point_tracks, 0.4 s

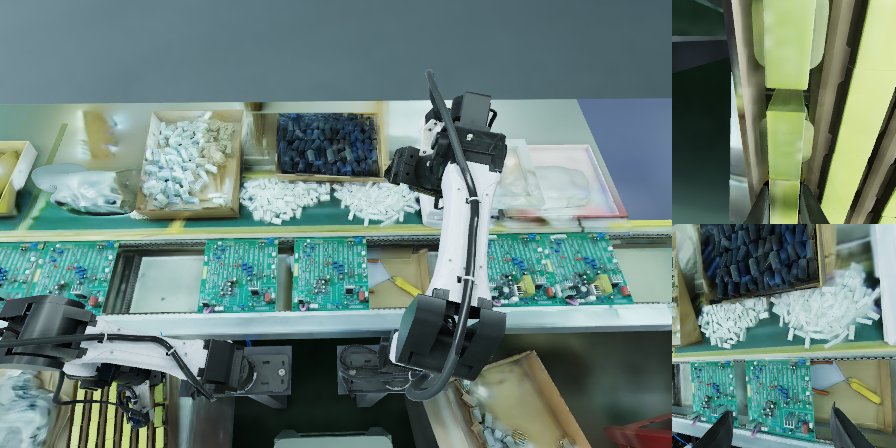R 128 -89 747, -33 -1 94, 92 23 32, 59. L -444 380 968, 6 47 88, -98 21 -5, 18. Camera 872, 1 -48 -88
0: (439.1, 169.7, 0.634)
1: (384.5, 171.8, 0.734)
2: (420.3, 183.1, 0.760)
10: (132.1, 370.6, 0.862)
11: (149.6, 378.9, 0.967)
12: (164.9, 375.3, 0.969)

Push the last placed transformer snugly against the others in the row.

0: (439.2, 169.7, 0.634)
1: (384.4, 171.8, 0.734)
2: (420.5, 183.1, 0.760)
10: (130.3, 377.7, 0.853)
11: (152.0, 384.0, 0.959)
12: (160.0, 382.4, 0.960)
